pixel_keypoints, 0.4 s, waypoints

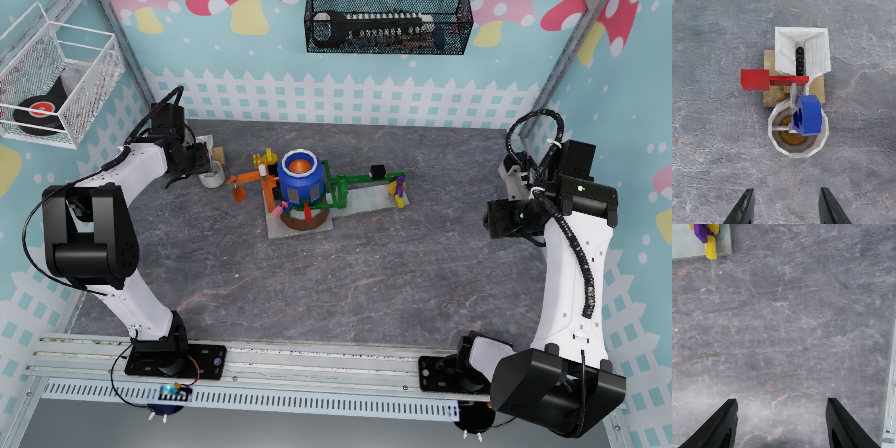R 319 -5 747, -6 8 100, 100 -7 6, 54. L -351 -147 953, -9 -5 99, 97 -21 8, 38. Camera 845, 1 -56 -83

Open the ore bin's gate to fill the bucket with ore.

R699486500644498500683494500 L332421498364392478340404494
